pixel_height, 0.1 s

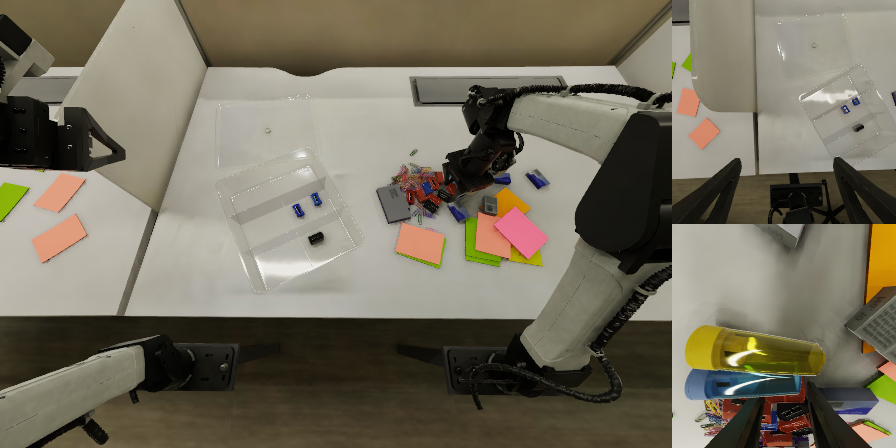R 295 540 339, -1 100 -3, 30 -2 -95, 43. L -340 257 222, 3 89 46, 100 -1 -4, 94. Camera 554, -1 91 41, 100 1 0

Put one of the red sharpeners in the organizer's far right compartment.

R453190013499500500481 L080152296500500500500
